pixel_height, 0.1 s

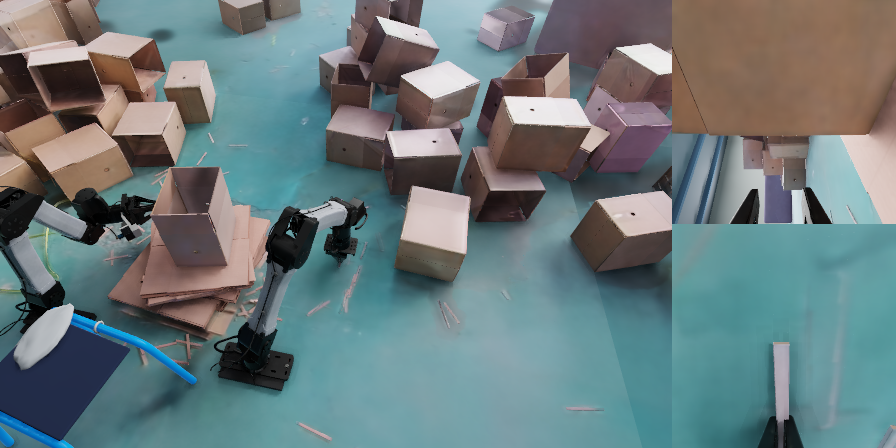R 20 1066 763, -1 100 0, 98 1 -21, 5. L -574 907 854, 97 0 25, 0 100 0, 28. Camera 1079, 0 76 65, 100 -1 0

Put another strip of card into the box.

R334247086510501501495 L157207172500500500501
